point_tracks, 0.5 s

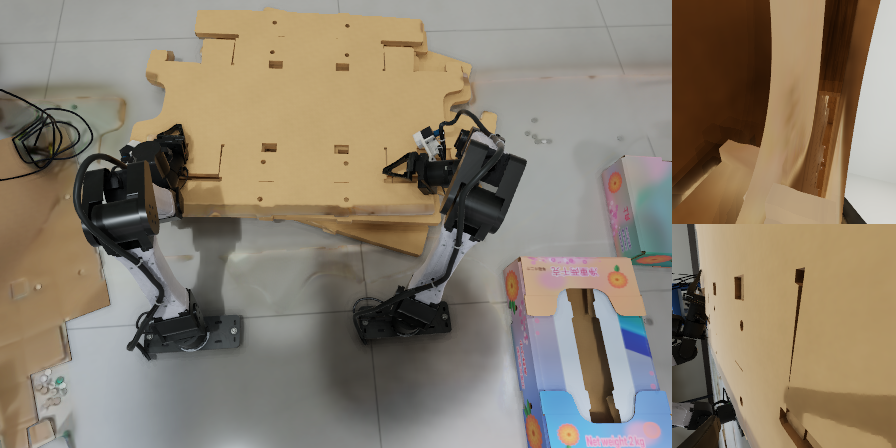R 138 -111 1050, -87 1 50, 49 27 83, 77. L -377 -212 1081, -1 -75 66, 7 -66 -75, 45. Camera 1007, 4 -36 -93
0: (445.1, 173.4, 0.990)
1: (386.6, 169.2, 1.009)
2: (402.1, 184.1, 1.090)
10: (168.4, 169.9, 1.002)
11: (177.4, 125.5, 1.056)
12: (182.6, 146.9, 1.105)

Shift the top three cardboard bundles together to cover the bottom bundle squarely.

0: (443.1, 174.8, 0.991)
1: (384.7, 170.3, 1.010)
2: (400.3, 185.3, 1.091)
10: (163.0, 160.0, 0.966)
11: (172.2, 114.1, 1.017)
12: (177.1, 132.1, 1.059)
